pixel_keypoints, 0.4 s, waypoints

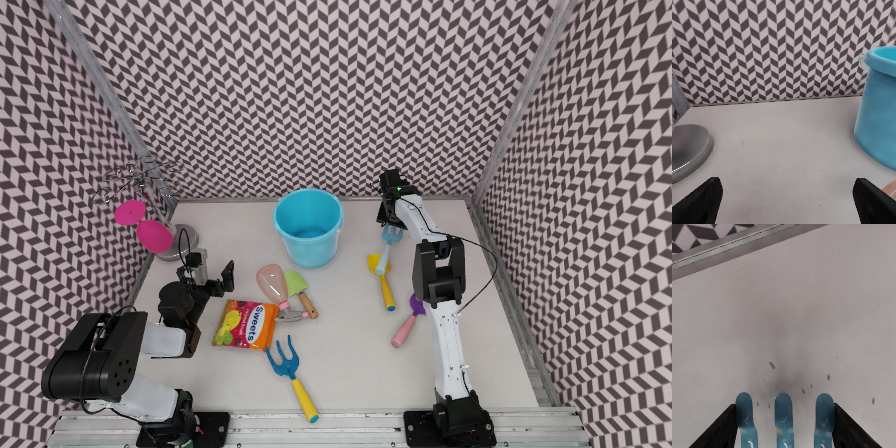R 200 -11 1056, 19 23 95, 93 26 -25, 64. L -340 110 887, 11 -67 74, 99 8 -8, 93. Camera 881, -1 -64 -77

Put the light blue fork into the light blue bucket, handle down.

R560471468550477472573486474
